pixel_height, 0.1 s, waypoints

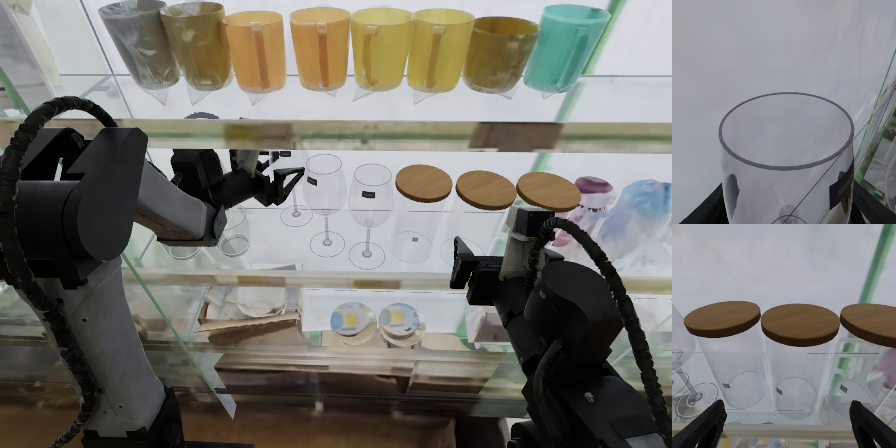R 223 381 347, 3 13 99, 100 1 -3, 93. L -101 383 566, 70 7 71, 71 2 -71, 75. Camera 513, -1 69 72, 100 1 0

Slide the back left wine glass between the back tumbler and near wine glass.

R491245132499500499501 L277170135499490500493
